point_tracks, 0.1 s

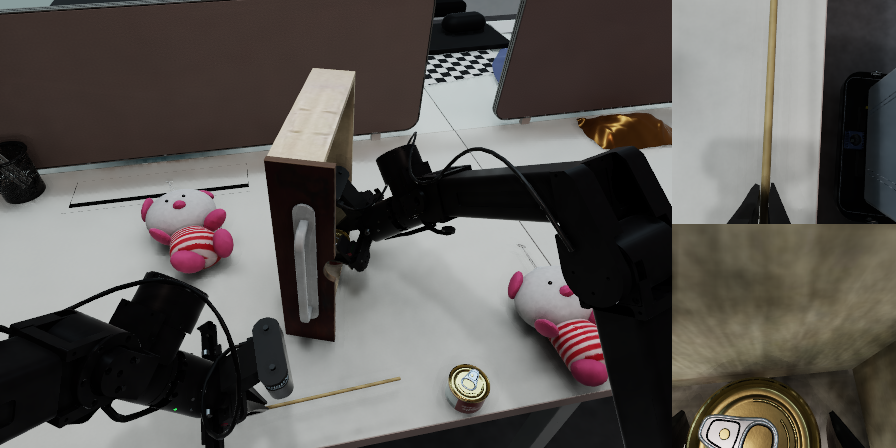R -2 31 773, -71 33 62, 29 -67 69, 65. L -92 217 537, 55 48 68, 24 70 -68, 3. Camera 598, 0 -73 -69
0: (389.8, 218.4, 0.699)
1: (327.2, 260.1, 0.744)
2: (341.6, 225.5, 0.803)
10: (178.7, 382.6, 0.455)
11: (259.6, 416.1, 0.529)
12: (257.2, 397.1, 0.545)

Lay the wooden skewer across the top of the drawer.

0: (399.2, 219.1, 0.694)
1: (335.7, 261.6, 0.738)
2: (349.7, 226.5, 0.798)
10: (168.1, 361.4, 0.431)
11: (257.5, 395.3, 0.506)
12: (256.1, 378.3, 0.519)
